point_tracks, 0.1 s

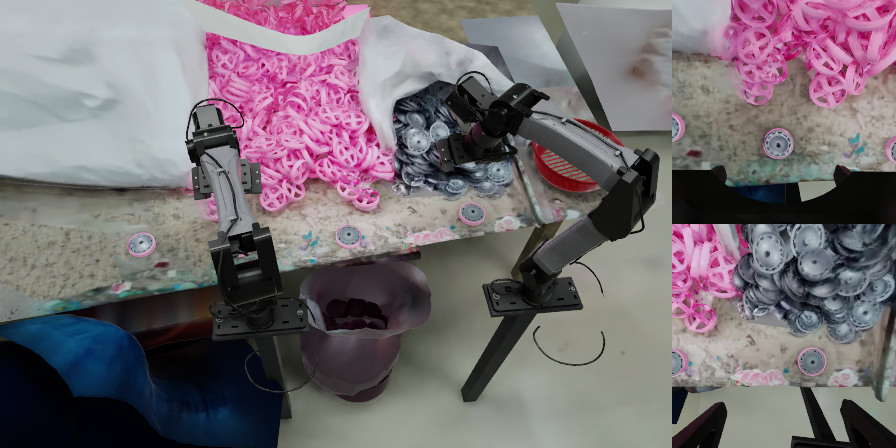R 279 -140 1147, -8 23 97, 98 -18 12, 92. L -228 -75 1136, -6 25 97, 99 -10 8, 92. Camera 1064, 0 -58 -81
0: (481.9, 139.2, 1.031)
1: (438.7, 164.6, 1.141)
2: (486.9, 156.0, 1.154)
10: (222.7, 170.3, 1.020)
11: (257.0, 186.9, 1.141)
12: (205.2, 191.9, 1.132)

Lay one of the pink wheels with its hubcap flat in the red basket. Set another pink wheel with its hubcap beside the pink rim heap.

0: (467.4, 145.7, 1.038)
1: (426.5, 167.9, 1.151)
2: (475.4, 161.0, 1.160)
10: (224.0, 178.4, 1.028)
11: (255.8, 192.3, 1.150)
12: (206.5, 198.3, 1.139)
